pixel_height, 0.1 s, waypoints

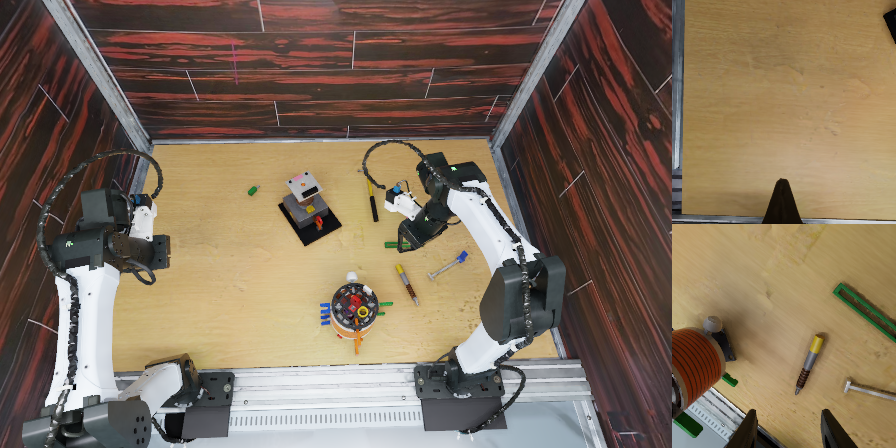R 178 778 396, -30 95 -8, 76 28 59, 41. L -356 710 334, 0 92 40, 100 -4 9, 0. Camera 936, 1 86 50, 100 -1 0

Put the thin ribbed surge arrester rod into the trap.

R411249149504517484499 L156257230497498504500
